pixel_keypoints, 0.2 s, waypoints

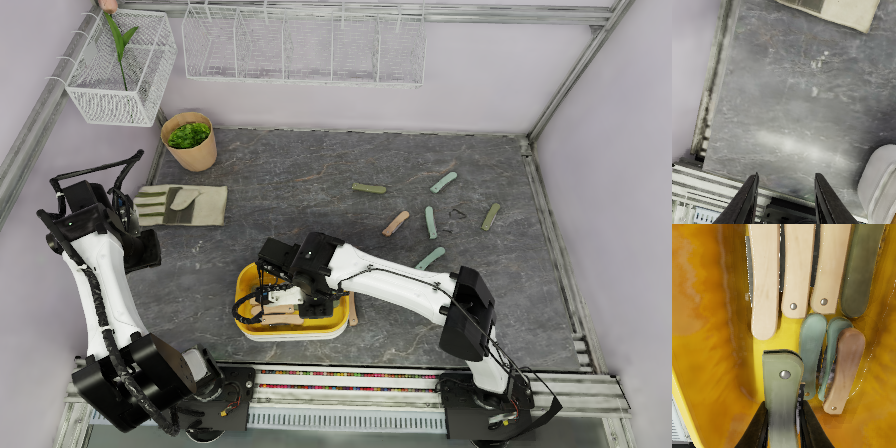R -43 169 824, -4 46 89, -6 -89 46, 23. L -392 74 799, -9 26 96, 96 -24 16, 40. Camera 936, 2 -48 -88

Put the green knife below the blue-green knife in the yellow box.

R477600533479634533480619522 L286536500325549499299558501
